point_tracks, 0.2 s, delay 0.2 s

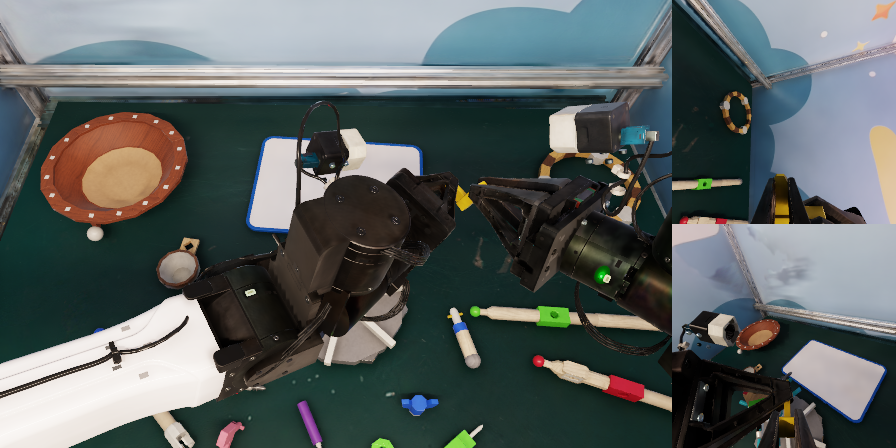R 143 -29 465, -67 -48 57, 74 -39 55, 9. L 106 -36 489, 63 -52 58, 33 -50 -80, 11. Camera 703, 1 -54 -84
0: (612.7, 259.0, 0.397)
1: (478.0, 198.9, 0.457)
2: (495.5, 188.1, 0.473)
10: (372.6, 254.8, 0.420)
11: (451.0, 178.8, 0.477)
12: (435.2, 196.1, 0.502)

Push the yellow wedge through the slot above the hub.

0: (612.6, 258.8, 0.397)
1: (480.7, 197.0, 0.459)
2: (492.8, 189.5, 0.470)
10: (361.7, 264.0, 0.414)
11: (445.9, 182.3, 0.466)
12: (424.2, 206.2, 0.501)
